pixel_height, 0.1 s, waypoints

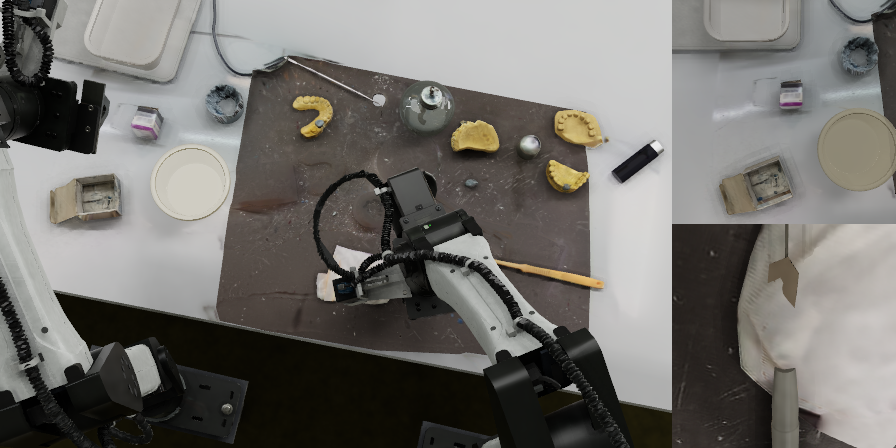R 111 1088 185, 1 100 -1, -18 1 98, 7. L -283 791 328, 11 88 46, 97 0 -24, 94. Camera 1101, 0 97 24, 100 0 0

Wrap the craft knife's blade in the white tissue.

R421285034501501500495 L057098309501499500500
